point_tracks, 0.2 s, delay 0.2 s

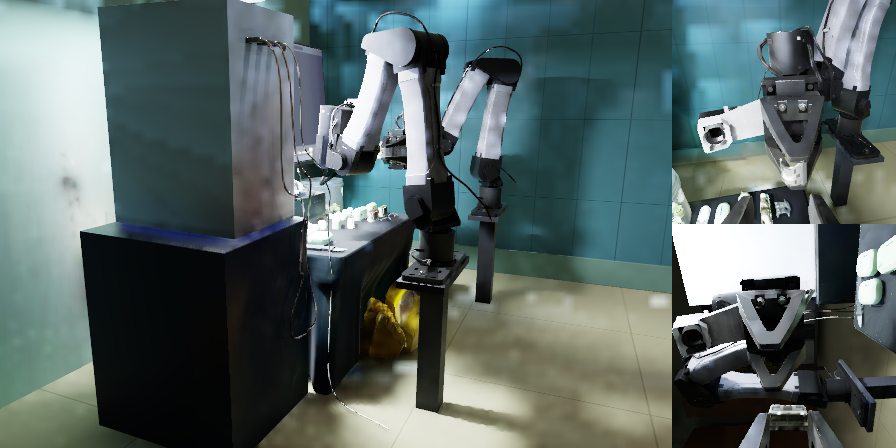R 121 -176 1286, -54 20 -82, 4 98 21, 24. L 80 -178 1242, 55 -18 81, 83 13 -54, 34. Camera 270, 0 -98 -21
0: (406.4, 148.4, 1.384)
1: (385.0, 143.1, 1.281)
2: (385.5, 161.3, 1.290)
10: (342.3, 152.4, 1.144)
11: (379.9, 149.4, 1.227)
12: (360.0, 148.1, 1.256)

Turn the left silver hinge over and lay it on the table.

0: (401.4, 144.3, 1.378)
1: (378.5, 138.4, 1.277)
2: (378.4, 155.4, 1.285)
10: (342.0, 152.7, 1.153)
11: (378.7, 149.6, 1.238)
12: (358.9, 148.8, 1.266)
